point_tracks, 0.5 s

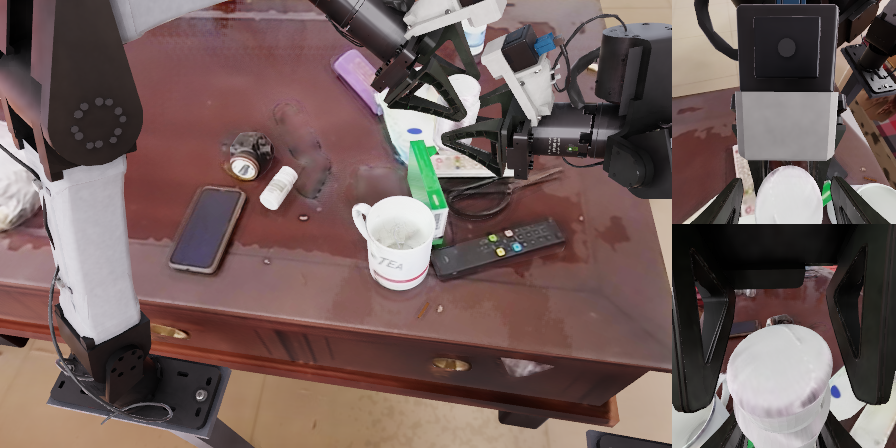R 143 -116 557, -87 -13 48, 40 -76 52, 45. L 139 -145 518, 80 56 23, -39 77 -51, 63. Camera 554, -9 -58 -81
0: (568.4, 130.0, 0.499)
1: (449.2, 144.4, 0.540)
2: (464.0, 108.9, 0.574)
10: (378.1, 21.1, 0.490)
11: (452.5, 117.3, 0.496)
12: (471.2, 70.4, 0.539)

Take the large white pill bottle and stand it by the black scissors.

0: (570.2, 130.2, 0.498)
1: (452.6, 139.9, 0.544)
2: (463.6, 113.3, 0.569)
10: (359.8, 4.4, 0.481)
11: (436.3, 102.1, 0.488)
12: (456.6, 55.2, 0.530)
